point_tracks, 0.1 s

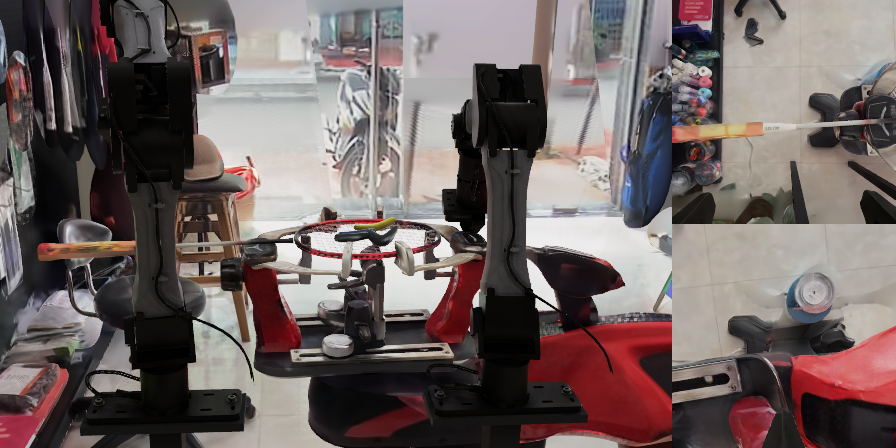R 245 25 1489, 2 79 61, 100 1 -5, 0. L -288 -122 1246, -5 69 72, 100 0 7, 92. Camera 1501, 1 -96 -29
0: (473.4, 184.6, 1.415)
1: (462.6, 237.4, 1.489)
2: (473.5, 237.5, 1.488)
10: (141.4, 82.3, 1.160)
11: (187.5, 145.7, 1.250)
12: (114.5, 145.2, 1.242)

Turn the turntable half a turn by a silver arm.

0: (479.4, 188.5, 1.377)
1: (467.6, 244.5, 1.446)
2: (478.7, 244.6, 1.445)
